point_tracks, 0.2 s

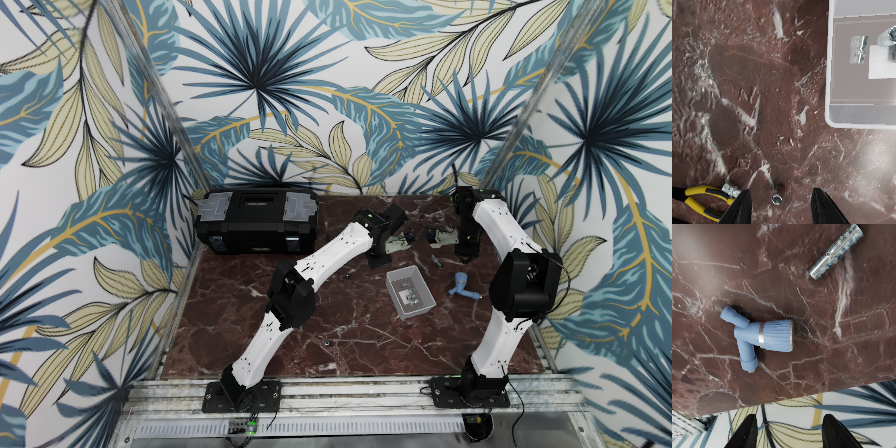R 407 100 877, 24 66 71, 33 -75 58, 38. L 128 109 875, 17 42 89, 27 85 -45, 37. Camera 896, 1 -61 -79
0: (469.2, 231.3, 0.791)
1: (464.8, 263.2, 0.860)
2: (465.9, 248.3, 0.894)
10: (375.0, 245.2, 0.768)
11: (379.8, 267.0, 0.862)
12: (373.8, 250.6, 0.888)

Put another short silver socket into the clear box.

0: (469.2, 231.3, 0.791)
1: (464.8, 263.3, 0.860)
2: (465.9, 248.3, 0.894)
10: (362.8, 249.1, 0.799)
11: (365.1, 274.3, 0.884)
12: (359.9, 258.8, 0.915)
